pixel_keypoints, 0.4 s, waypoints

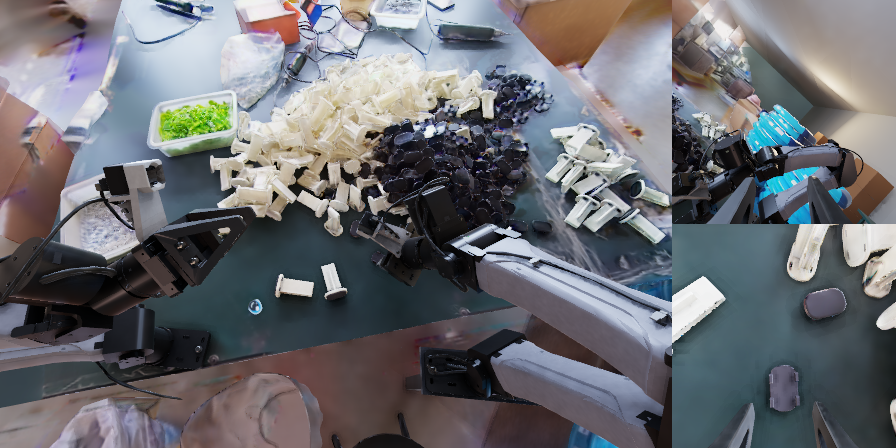R 106 66 622, -38 14 92, 49 -81 33, 45. L -110 -4 335, 87 -46 -15, 0 32 -95, 39. Camera 628, -5 -49 -87

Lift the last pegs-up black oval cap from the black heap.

R582538553544574539557533547 L320565500
